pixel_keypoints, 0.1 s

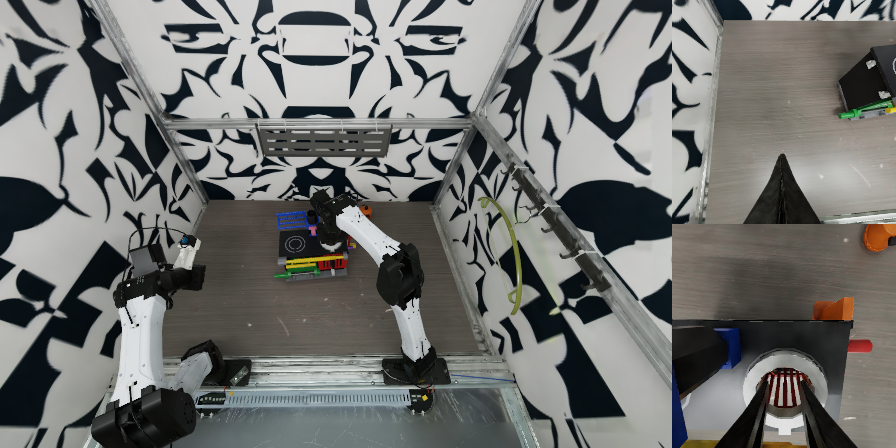R -18 56 896, -6 39 92, 99 -8 10, 32. L -412 146 755, 4 1 100, 100 8 -5, 0. Camera 891, 1 -63 -77

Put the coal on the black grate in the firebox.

R497504499490525499501523498 L339583500
